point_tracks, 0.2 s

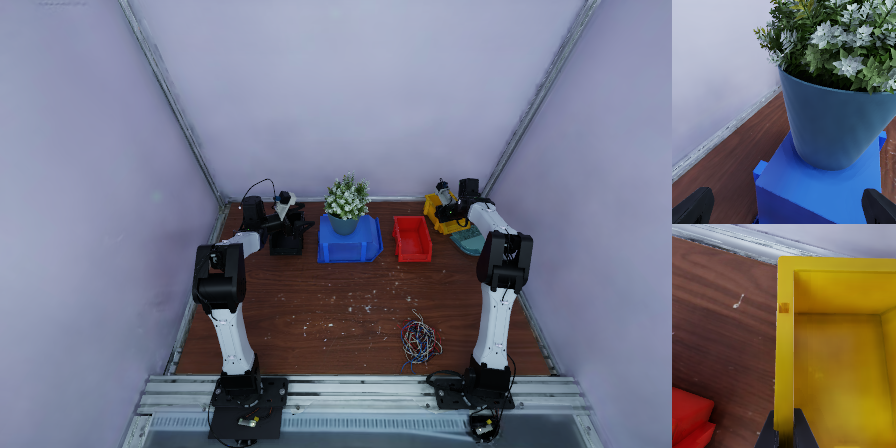R 406 -39 1075, -18 6 98, 96 -23 19, 10. L -104 -32 935, 90 -24 37, 43 68 -60, 91. Camera 881, -1 -64 -77
0: (456.9, 211.0, 0.957)
1: (434.9, 215.0, 1.072)
2: (441.5, 213.4, 1.078)
10: (271.9, 223.1, 0.891)
11: (312.0, 225.6, 0.902)
12: (300.4, 204.5, 0.968)

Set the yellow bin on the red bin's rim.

0: (457.0, 200.6, 0.910)
1: (435.6, 205.1, 1.027)
2: (440.3, 204.1, 1.030)
10: (271.9, 223.1, 0.891)
11: (312.1, 225.5, 0.902)
12: (300.3, 204.5, 0.968)
